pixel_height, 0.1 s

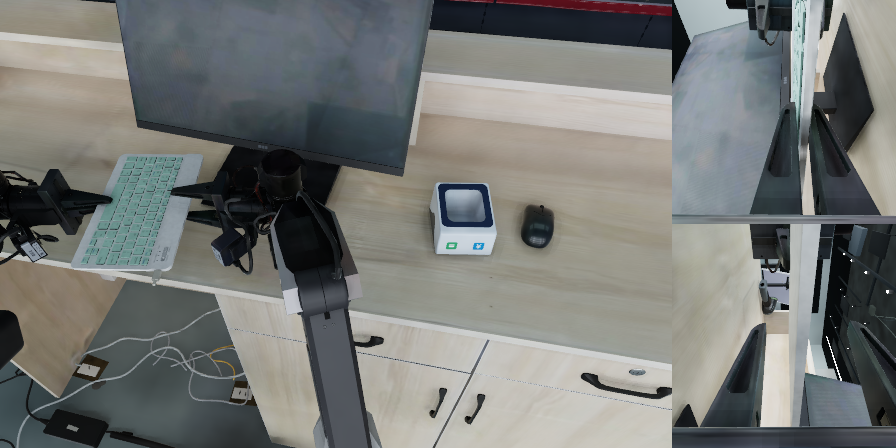R -252 579 524, -100 0 4, 0 -100 -1, 49. L -381 584 532, 100 0 -1, 0 100 0, 7. Camera 690, -1 77 64, 100 1 0

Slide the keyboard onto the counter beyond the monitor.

R176205109499498500458 L105203106500500500493
